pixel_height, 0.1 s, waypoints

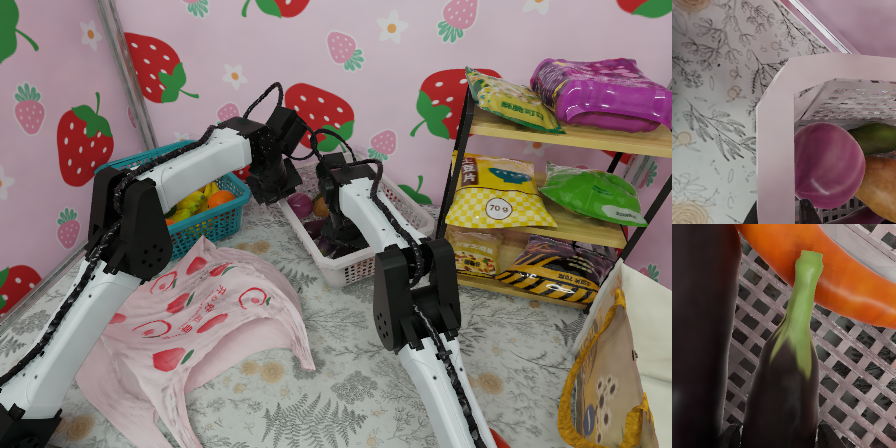R 33 591 652, 11 90 41, 90 8 -43, 42. L -129 521 738, -2 83 55, 87 -26 41, 18. Camera 615, 0 63 78, 100 0 0

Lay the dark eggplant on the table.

R352243031501499500479 L279196095500501501495
